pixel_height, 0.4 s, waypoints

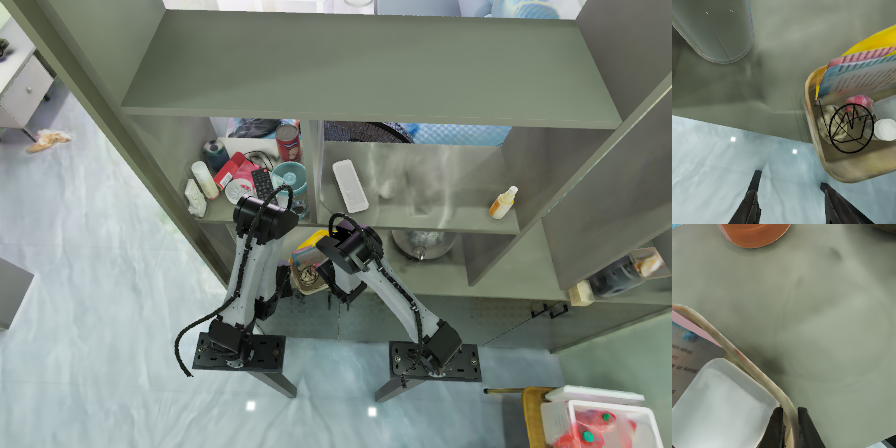R 56 1141 463, 19 74 64, 89 15 -44, 10. L -174 1036 388, -2 82 57, 98 -11 18, 39. Camera 1207, 0 87 49, 100 0 0

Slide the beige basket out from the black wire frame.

R368283071499522496490 L278281171500500500499
